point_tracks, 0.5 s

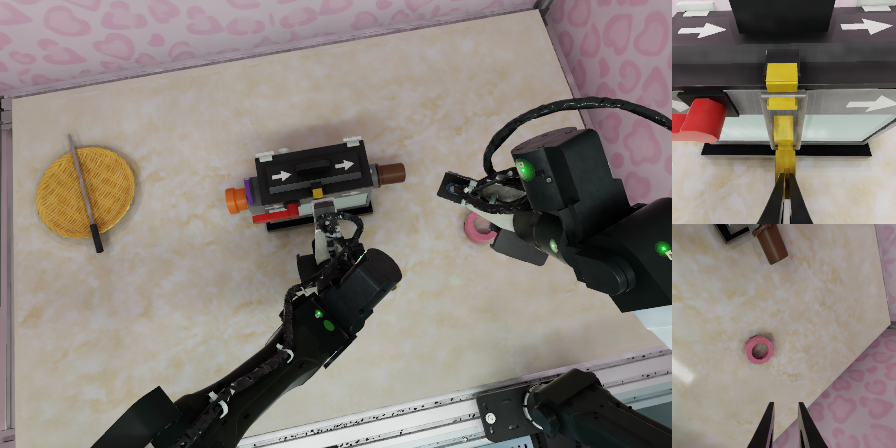R 225 -25 574, -2 -21 98, 33 -93 -19, 17. L -18 13 719, -15 -63 76, 98 -17 5, 3. Camera 767, 0 -28 -96
0: (550.8, 224.5, 0.456)
1: (499.3, 217.9, 0.577)
2: (510.3, 192.2, 0.570)
10: (336.0, 285.2, 0.627)
11: (332.3, 230.8, 0.719)
12: (318.5, 233.2, 0.718)

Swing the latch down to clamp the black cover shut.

0: (550.9, 224.6, 0.456)
1: (499.4, 217.8, 0.577)
2: (510.3, 192.6, 0.570)
10: (334.8, 291.8, 0.662)
11: (329.9, 233.3, 0.744)
12: (316.7, 235.7, 0.742)
